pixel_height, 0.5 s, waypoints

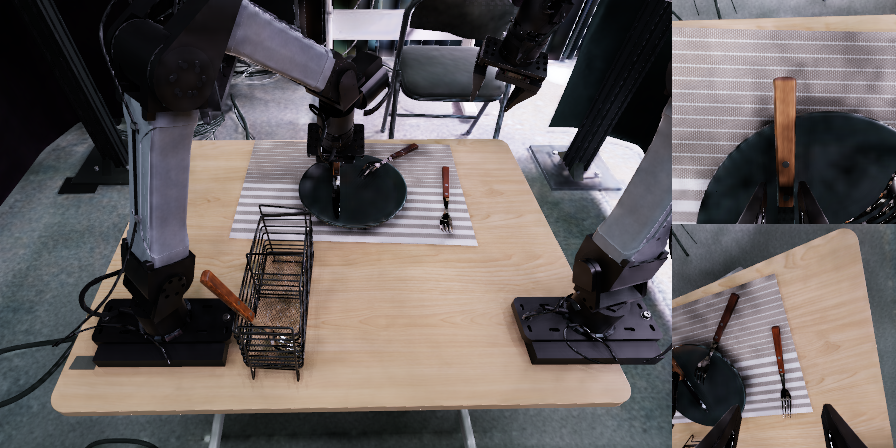R 274 371 634, -11 97 20, 94 16 -29, 59. L 2 508 629, -1 92 39, 100 2 -1, 24. Camera 562, 0 74 67, 100 -1 0

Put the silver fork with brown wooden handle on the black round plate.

R418125104477544496477 L316148075450543488506
